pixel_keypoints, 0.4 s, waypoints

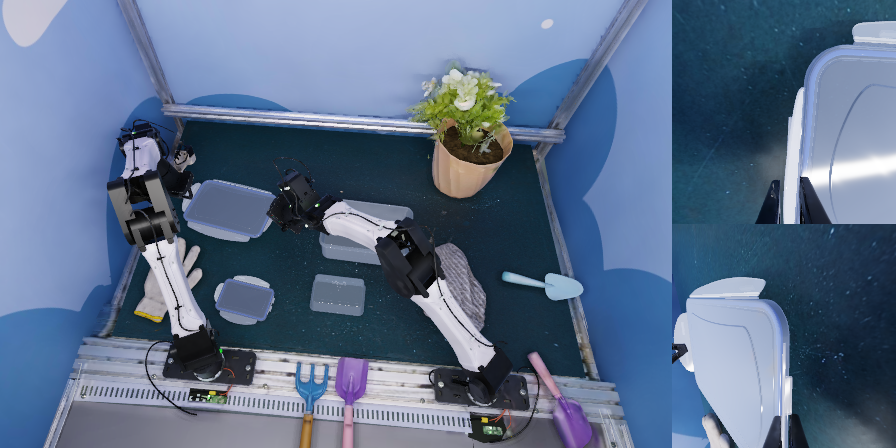R -171 -23 1125, -62 4 78, 65 57 50, 1. L -419 -79 1156, 15 41 90, 96 14 -22, 9. Camera 987, 2 -52 -85

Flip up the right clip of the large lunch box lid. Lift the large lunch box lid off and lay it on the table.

R460507507436504512440508508 L327449500355479500349478499
